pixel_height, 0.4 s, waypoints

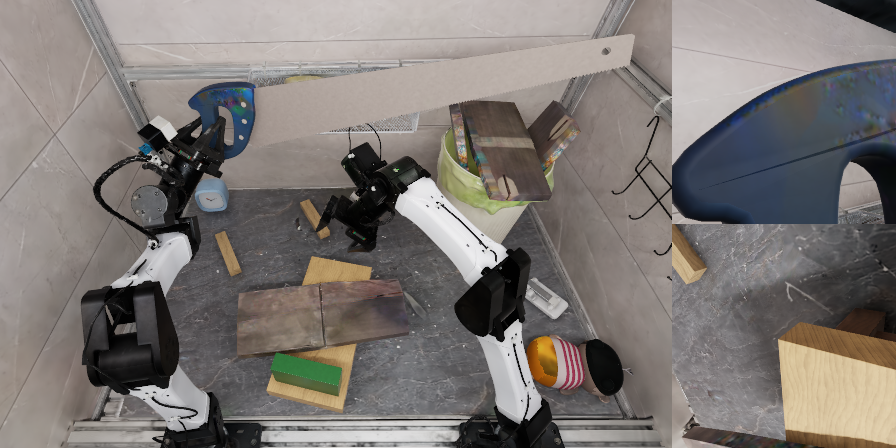R -12 642 499, -54 84 7, 81 54 -25, 83. L -231 386 573, 51 -59 62, 80 7 -59, 27. Camera 876, -1 77 64, 100 2 0

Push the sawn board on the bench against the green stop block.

R343249216487500488501 L214121489500499499473
